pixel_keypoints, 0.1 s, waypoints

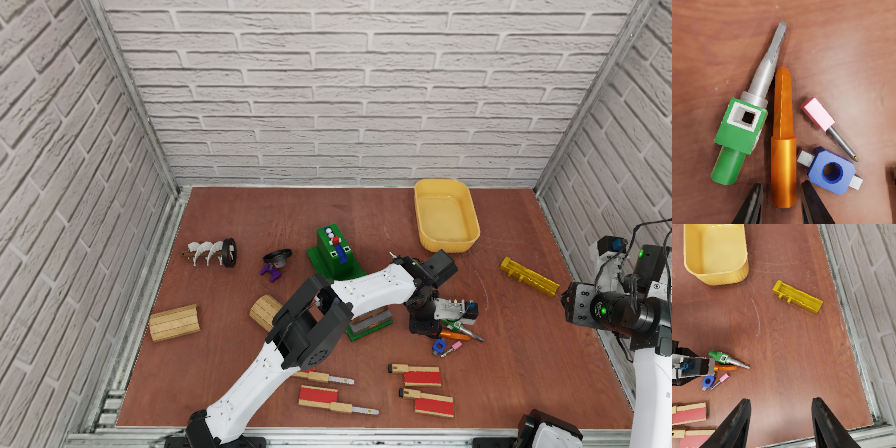R 435 137 694, 11 4 99, 98 13 -11, 47. L 233 251 934, 41 65 64, -17 75 -64, 26. Camera 901, 0 -63 -77

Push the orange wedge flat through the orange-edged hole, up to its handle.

R784632501725610500760618501 L583620505596668507597647502
